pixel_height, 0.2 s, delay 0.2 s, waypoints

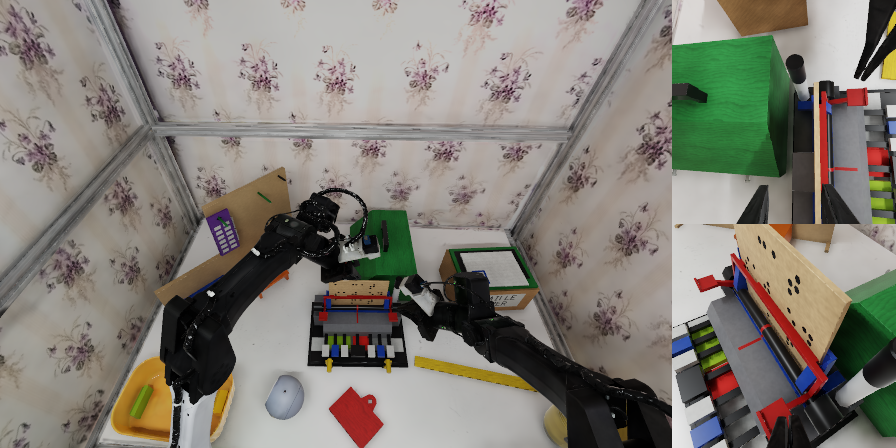R 159 718 400, -71 54 45, 53 -1 85, 0. L 43 641 463, 64 76 13, 2 15 -99, 33. Camera 851, 0 72 70, 100 1 0

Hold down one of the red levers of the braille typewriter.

R402310135500498500500 L356273213498504500499
